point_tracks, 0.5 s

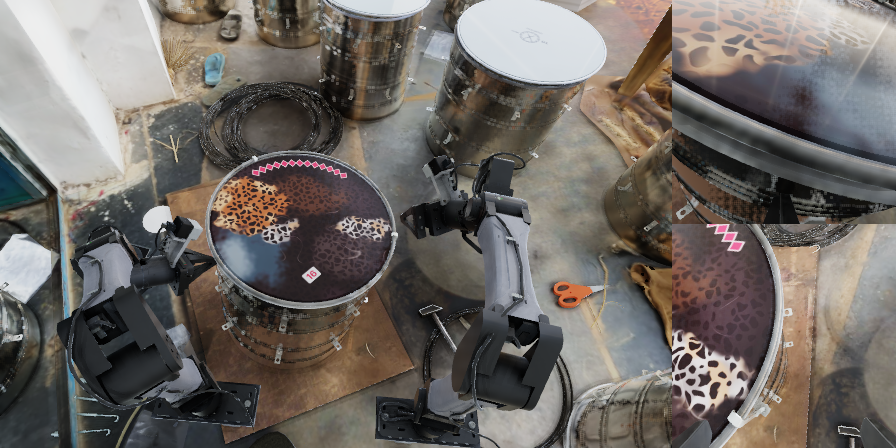R 185 -26 854, -48 -7 88, 86 -26 44, 91. L -264 80 841, 73 -10 68, 62 53 -59, 0. Camera 1221, 3 -53 -85
0: (464.1, 215.1, 0.749)
1: (401.6, 218.8, 0.830)
2: (440.8, 205.8, 0.879)
10: (152.0, 272.2, 0.760)
11: (213.2, 264.5, 0.835)
12: (209.1, 259.0, 0.847)

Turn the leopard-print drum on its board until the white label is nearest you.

0: (464.1, 215.2, 0.749)
1: (401.5, 218.8, 0.830)
2: (440.9, 205.8, 0.879)
10: (145.5, 290.0, 0.758)
11: (208.9, 276.4, 0.821)
12: (205.2, 271.1, 0.835)
